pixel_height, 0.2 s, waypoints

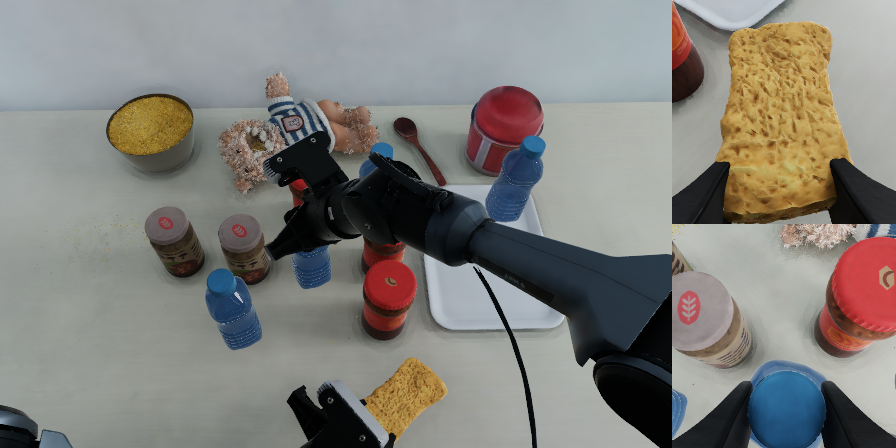R -38 545 364, -37 80 47, 79 0 61, 33. L 50 626 125, 61 58 54, 66 0 -75, 44. Camera 702, 0 84 55, 100 0 0

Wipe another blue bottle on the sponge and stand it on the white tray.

R307214177500500501467 L377421075500500500456
